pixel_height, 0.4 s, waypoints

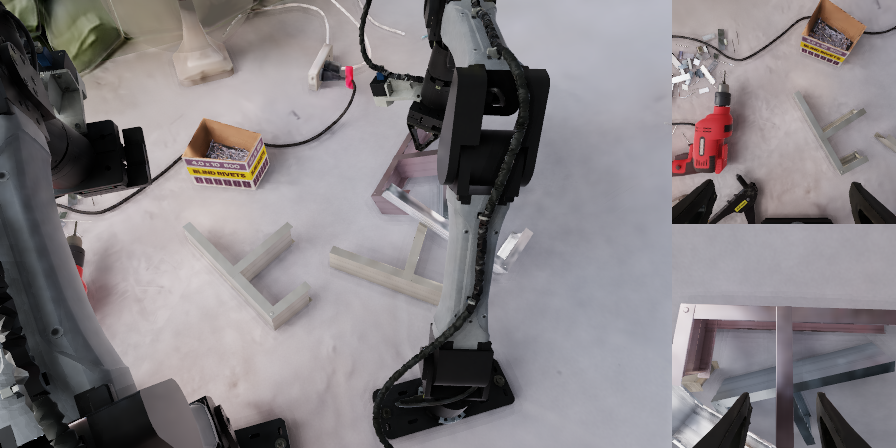R 161 590 598, -6 100 1, 42 2 91, 49. L -267 399 334, -11 88 46, 97 -1 24, 93. Camera 712, 0 82 57, 100 0 0

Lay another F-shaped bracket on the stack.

R422147085504501499501 L101180313
